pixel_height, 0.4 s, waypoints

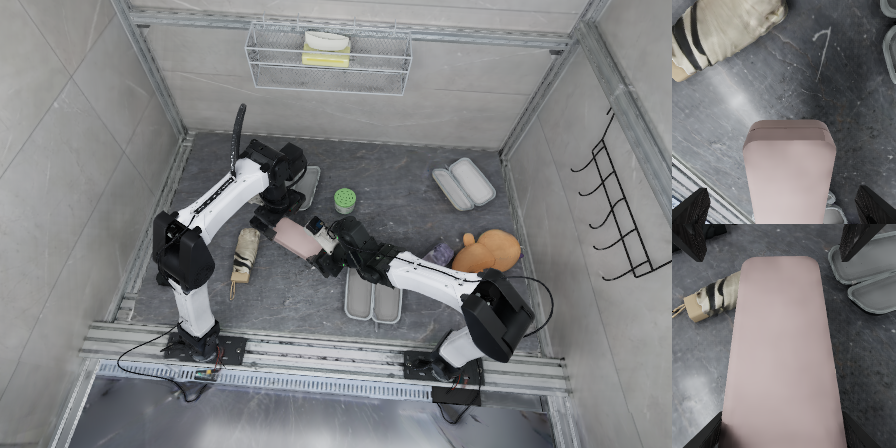R -28 856 426, -63 65 43, 56 0 83, 68. L -124 818 483, 2 100 -3, 56 1 83, 93. Camera 985, 2 86 51, 100 -2 0

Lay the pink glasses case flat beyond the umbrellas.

R319251129500500500459 L285231125499498498501
